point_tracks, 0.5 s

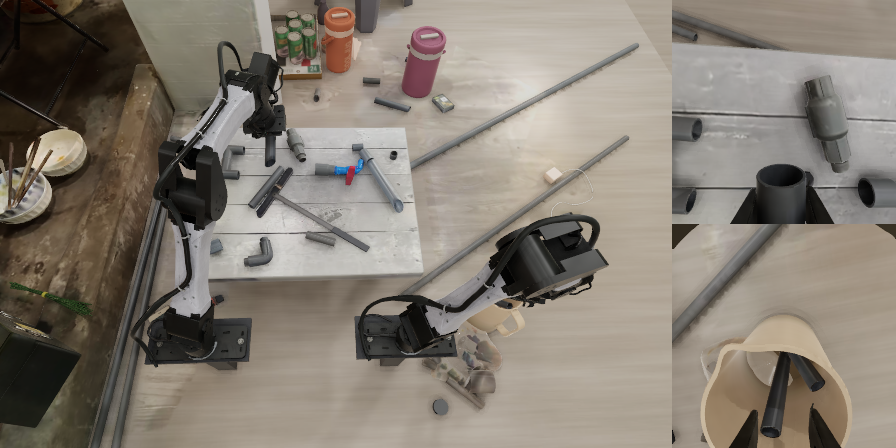R 451 167 1009, 2 19 98, 98 18 -5, 31. L -170 -237 1007, 3 13 99, 100 -8 -2, 27. Camera 1177, 2 -47 -88
0: (531.1, 286.8, 0.891)
1: (499.3, 286.3, 1.010)
2: (519.1, 290.2, 1.007)
10: (260.2, 113.9, 0.888)
11: (279.8, 131.9, 1.007)
12: (261.7, 133.5, 1.008)

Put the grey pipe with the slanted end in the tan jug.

0: (535.9, 273.4, 0.832)
1: (497.2, 272.6, 0.951)
2: (524.7, 274.8, 0.950)
10: (278.0, 122.4, 0.861)
11: (293.5, 144.6, 0.978)
12: (281.6, 150.4, 0.975)
